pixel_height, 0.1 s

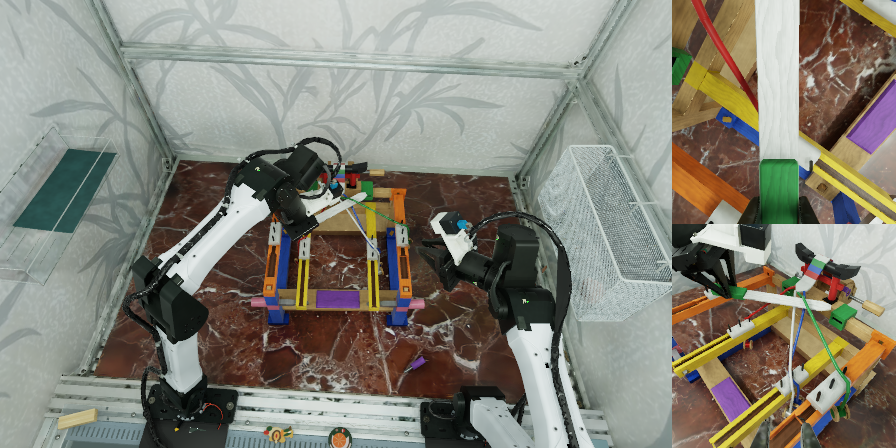R 178 670 410, -68 37 63, 68 0 73, 16. L -72 732 504, 15 94 29, 55 17 -82, 20. Camera 967, 0 82 57, 100 0 0

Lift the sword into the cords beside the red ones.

R424247297500500500499 L301224237502498500480
